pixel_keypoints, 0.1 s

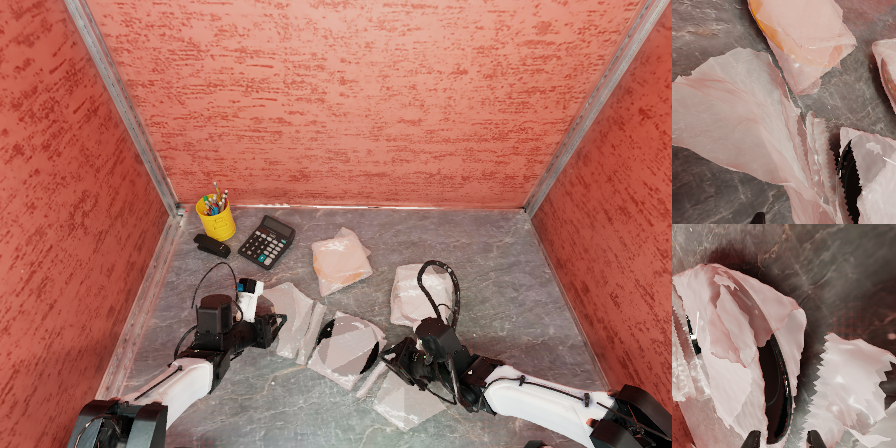R 116 309 820, -61 19 77, 60 74 30, 23. L -135 223 845, 60 -11 79, 79 -10 -61, 25. Camera 870, 2 -65 -76

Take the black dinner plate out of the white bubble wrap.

R587709516540691513552711515 L401669500446642509440641491
